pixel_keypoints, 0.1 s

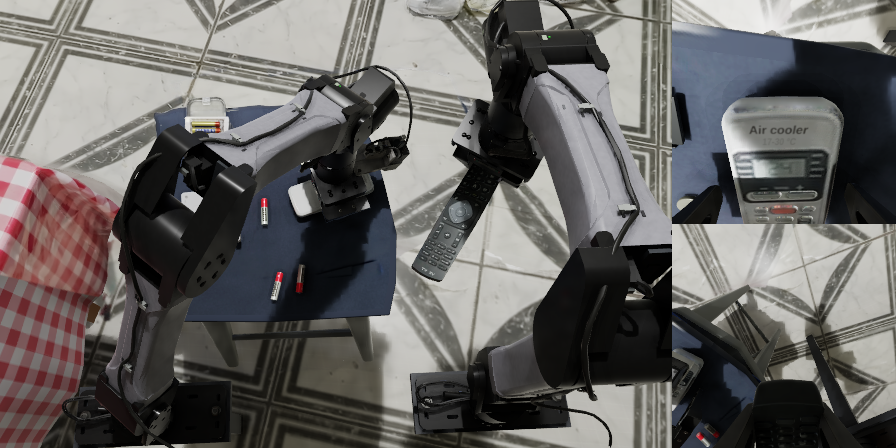R 201 -75 750, 6 29 95, 85 48 -20, 42. L -8 -55 890, -5 31 95, 36 89 -27, 86. Camera 814, -1 -36 -93

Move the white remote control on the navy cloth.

R672354500636405497665427503 L499401500502476506487421494
